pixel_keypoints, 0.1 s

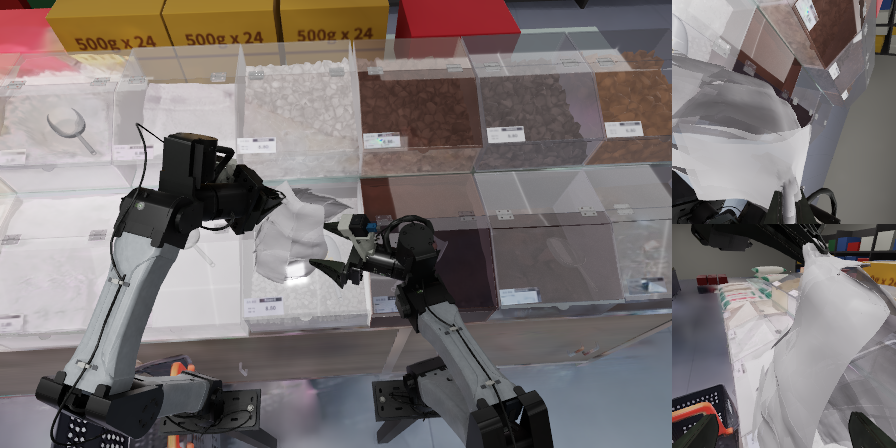R -26 39 754, -95 -24 20, 31 -80 51, 80. L -104 -47 703, 64 -10 76, 44 -76 -47, 8. Camera 1064, -1 -55 -84

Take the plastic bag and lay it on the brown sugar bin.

R541553512472559514493495518 L385467500445455502441467497
